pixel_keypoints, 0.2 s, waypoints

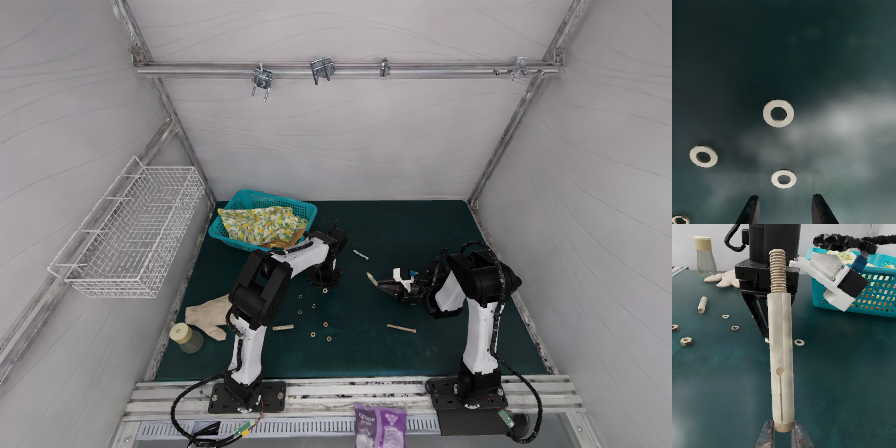R 146 204 909, -99 -5 16, 14 -80 59, 10. L -37 216 936, 0 65 76, 97 18 -15, 29. Camera 882, 1 -65 -76

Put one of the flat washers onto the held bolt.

R581596501543596503544587497 L488570509494599509483596507
